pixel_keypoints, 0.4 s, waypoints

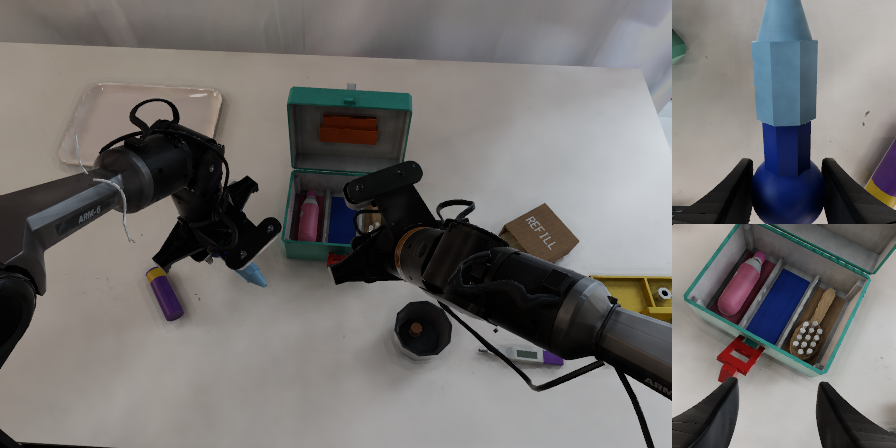R 57 24 606, -20 -5 98, 93 -32 17, 45. L -169 30 698, -6 45 89, -65 66 -37, 37. Camera 693, 1 -50 -87

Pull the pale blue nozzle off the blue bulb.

R638677267519659257563587295 L353547298413601337421578311
